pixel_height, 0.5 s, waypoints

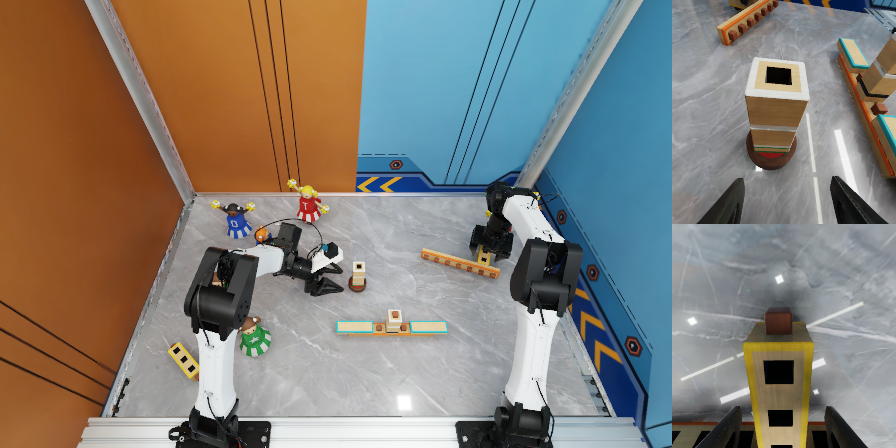R 444 842 586, 7 100 0, 92 -7 -40, 61. L 10 833 497, 89 46 -4, 2 -12 -99, 61. Camera 883, 0 77 64, 100 0 0

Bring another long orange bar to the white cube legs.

R484258031496500501501 L338270084510502491501
